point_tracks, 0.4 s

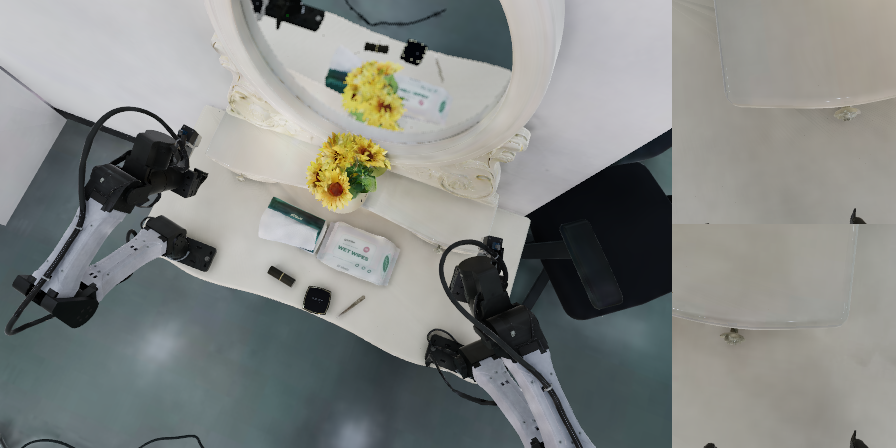R 296 109 902, 13 -29 95, 97 21 -6, 53. L -340 -126 974, 23 -24 94, 88 46 -10, 53. Camera 1238, -1 -24 -97
0: (481.5, 298.7, 0.789)
1: (453.6, 269.6, 0.905)
2: (486.7, 277.0, 0.900)
10: (161.5, 178.0, 0.861)
11: (206.5, 178.0, 0.970)
12: (180.6, 164.4, 0.978)

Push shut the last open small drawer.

0: (481.6, 298.7, 0.789)
1: (453.6, 269.5, 0.905)
2: (486.9, 277.0, 0.900)
10: (160.6, 177.5, 0.854)
11: (207.2, 178.1, 0.962)
12: (181.4, 163.7, 0.971)
